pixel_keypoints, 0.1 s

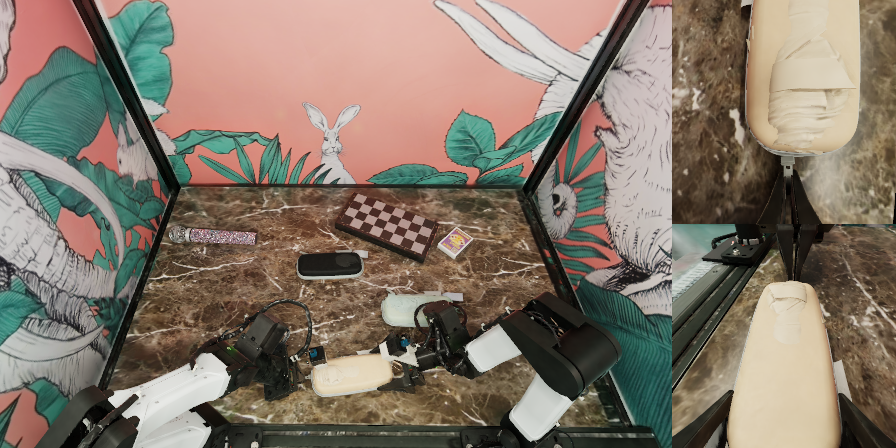R 98 329 855, -90 37 25, -14 -76 64, 77. L -80 347 847, 52 46 72, 19 76 -62, 4. Camera 895, 0 -63 -78

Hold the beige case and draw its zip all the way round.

R593694500546745505540690496 L432733478466736500463726493
